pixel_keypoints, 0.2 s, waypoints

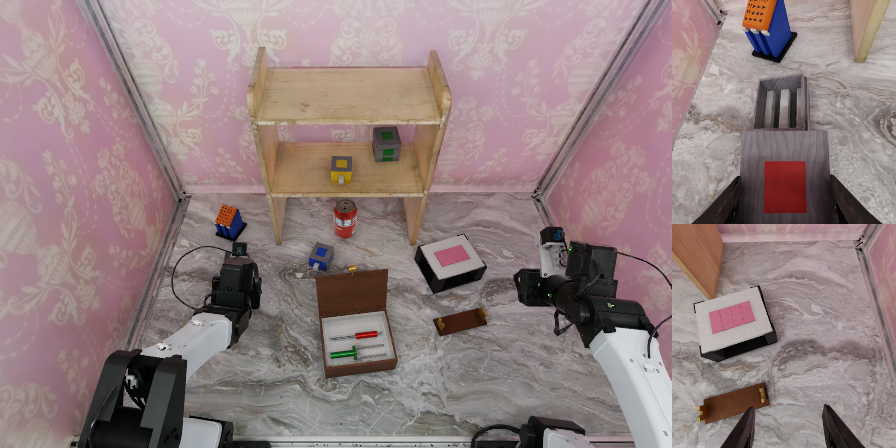R 403 114 791, 1 -9 100, 100 1 -1, 49. L -240 143 916, -25 -15 96, 96 6 26, 61. Camera 883, -1 -64 -77

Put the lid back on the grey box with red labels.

R726605500674581500710582500 L401607499417580497386580500
